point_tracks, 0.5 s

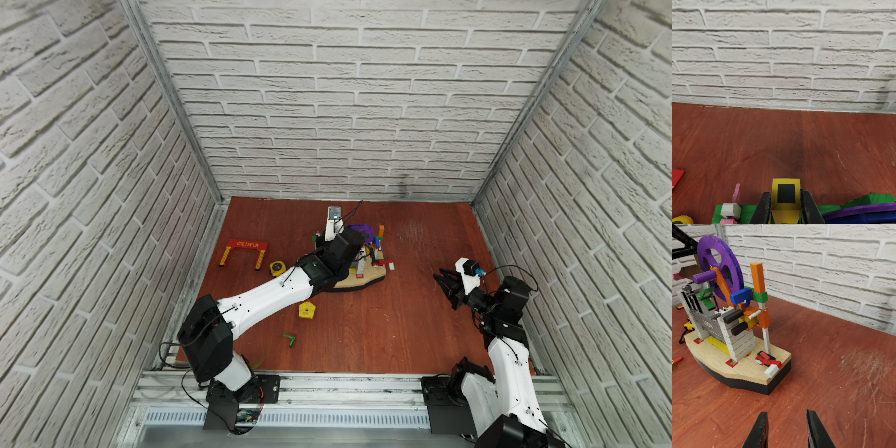R 305 149 787, -63 -46 63, 77 -49 41, 25. L -7 16 805, -5 -53 85, 100 -3 4, 18. Camera 915, 2 -62 -79
0: (480.2, 301.3, 0.712)
1: (435.9, 279.4, 0.778)
2: (445.3, 270.7, 0.796)
10: (335.7, 254.4, 0.703)
11: (340.0, 229.2, 0.806)
12: (327.2, 229.5, 0.804)

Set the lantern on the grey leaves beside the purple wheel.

0: (480.2, 301.4, 0.712)
1: (435.8, 279.5, 0.778)
2: (445.3, 270.7, 0.796)
10: (335.9, 255.9, 0.709)
11: (339.5, 230.6, 0.812)
12: (327.8, 231.1, 0.810)
